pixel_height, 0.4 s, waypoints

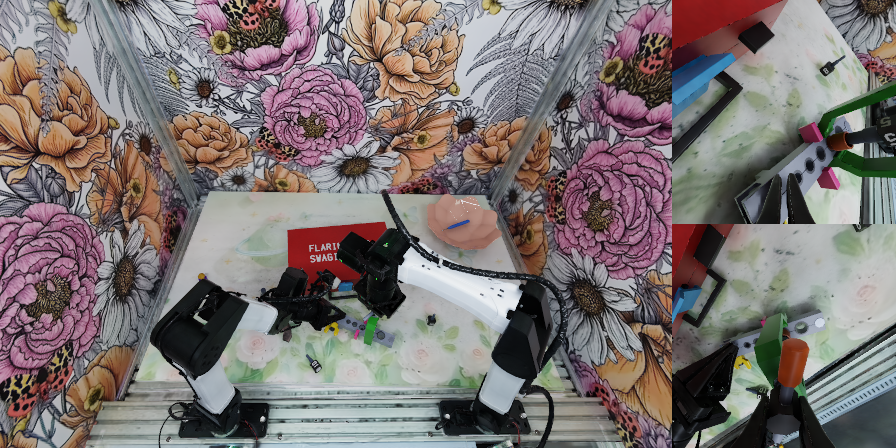R 100 711 339, 0 100 0, 74 0 -68, 22. L 18 833 381, 85 51 11, 44 -57 -70, 4. Camera 881, 1 76 65, 100 -1 0

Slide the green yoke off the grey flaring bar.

R375309170500405499489 L337320030494497506499
